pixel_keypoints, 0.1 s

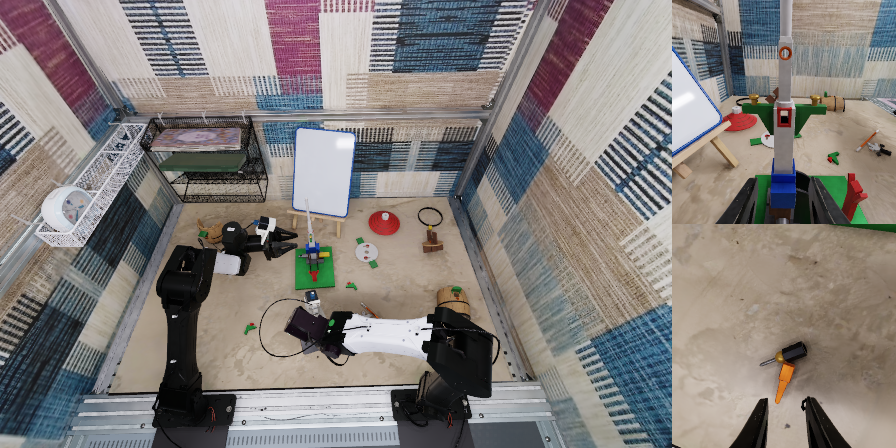R -62 310 830, -25 29 93, 94 -16 30, 24. L -137 53 951, 100 -8 1, 6 77 -63, 37. Camera 902, -1 -62 -78

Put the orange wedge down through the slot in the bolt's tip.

R482675491473671500486668492 L421529500458537497458512503
